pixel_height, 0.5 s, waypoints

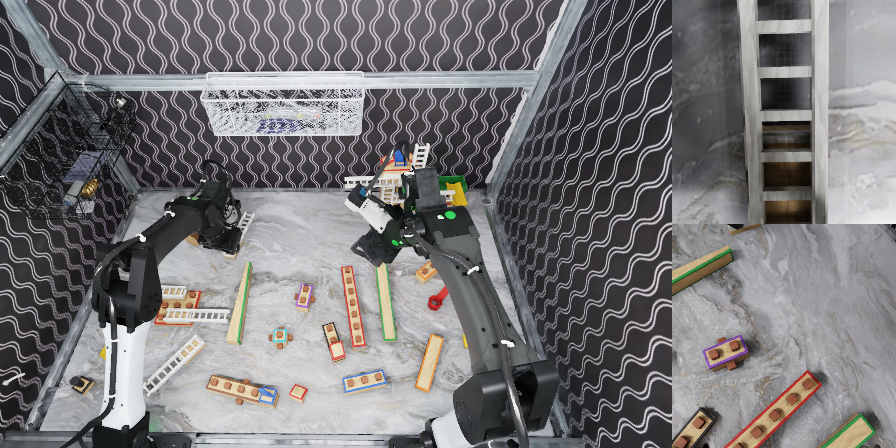R 54 634 461, -56 72 42, 59 -2 81, 70. L -312 880 609, 7 97 25, 97 0 -26, 45. Camera 914, -1 79 62, 100 1 0

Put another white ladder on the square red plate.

R366237281500500500499 L230248030499499501496
